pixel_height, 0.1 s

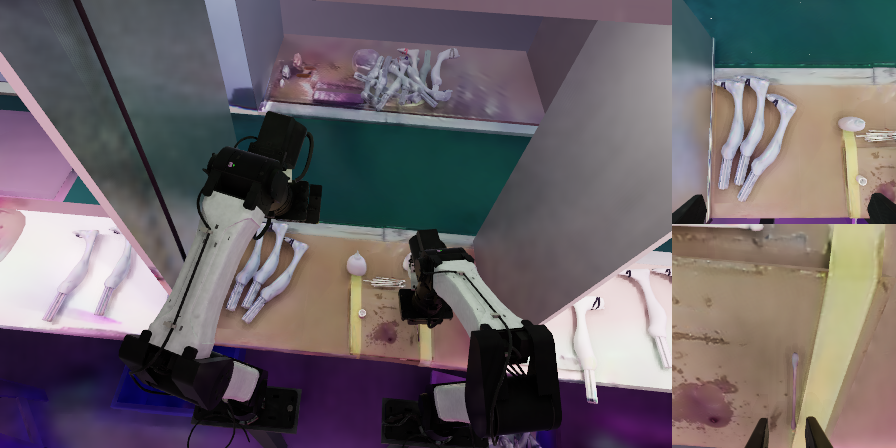R 200 853 340, 0 100 0, 100 0 2, 24. L -79 598 451, 4 88 48, 100 -1 -8, 95. Camera 902, 2 82 57, 100 -3 0

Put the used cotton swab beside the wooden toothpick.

R418321038499500500501 L284206304
